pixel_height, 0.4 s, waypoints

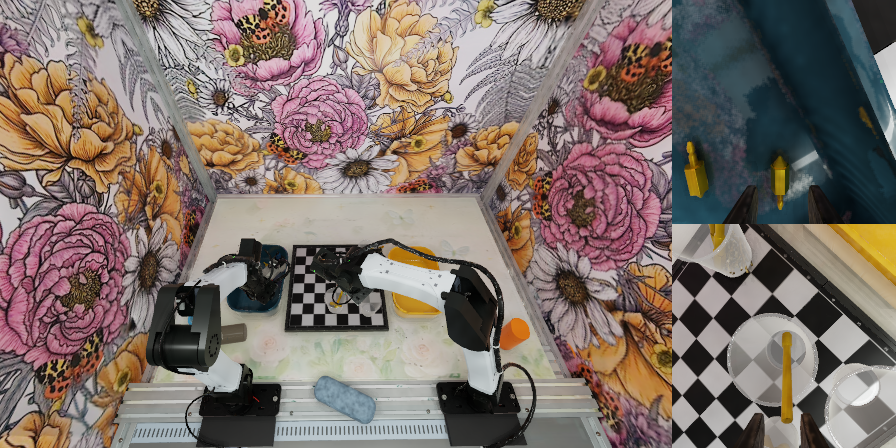R 63 774 406, 15 90 40, 70 19 -69, 24. L -213 847 414, 13 97 20, 84 0 -54, 32. Camera 879, 0 77 64, 100 -1 0

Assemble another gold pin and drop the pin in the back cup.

R357286097499499500501 L268295017500500500501
